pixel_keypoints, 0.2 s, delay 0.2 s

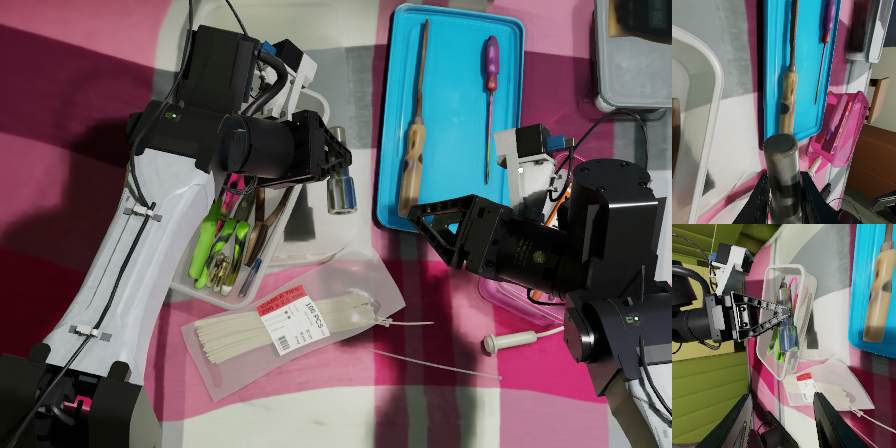R 95 -4 689, -75 -29 60, 58 16 80, 49. L -1 -72 769, 69 4 72, 72 -9 -68, 24. Camera 861, 0 -15 -99

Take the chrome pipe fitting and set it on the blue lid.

R707552500577485497612503503 L446396466550407456534415444
